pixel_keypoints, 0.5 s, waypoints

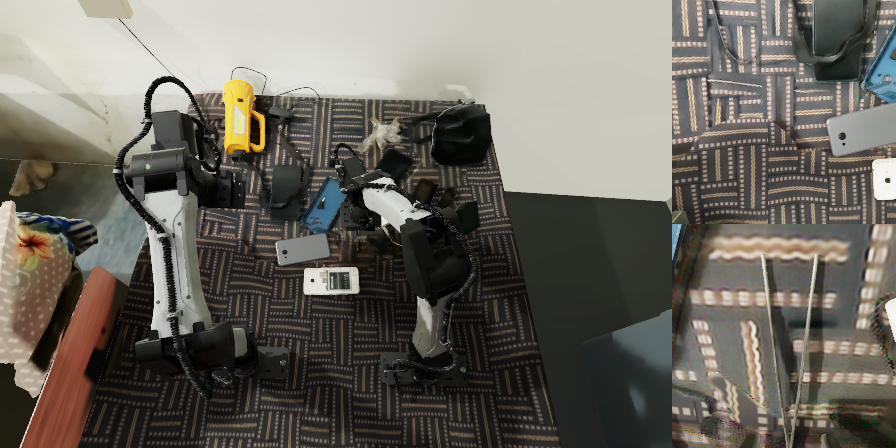R 60 6 1001, -3 34 94, 100 1 2, 27. L -236 -62 739, 1 3 100, 100 4 -1, 94. Camera 932, 2 -49 -87

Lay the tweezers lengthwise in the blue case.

R524485536510508532530508533 L360442500
